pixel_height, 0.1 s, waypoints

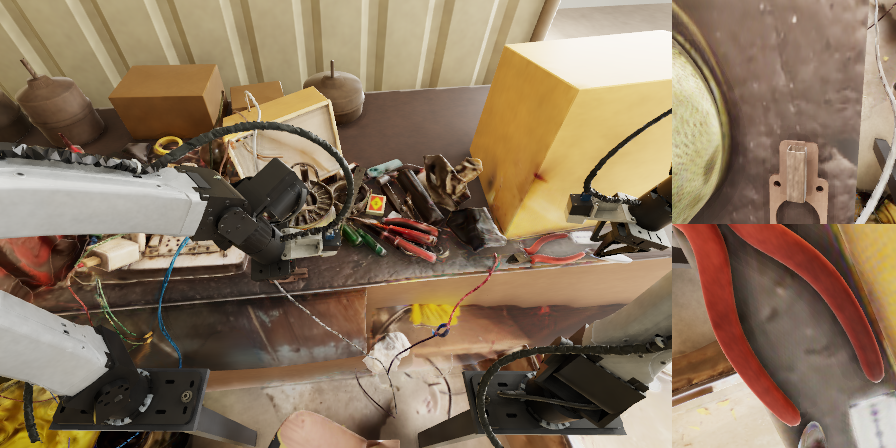R 499 500 337, -16 99 4, 29 1 96, 34. L -90 504 303, 22 95 24, 10 23 -97, 24. Camera 552, -1 79 62, 100 1 0

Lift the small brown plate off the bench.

R571249052506493521500 L289263048500499500499
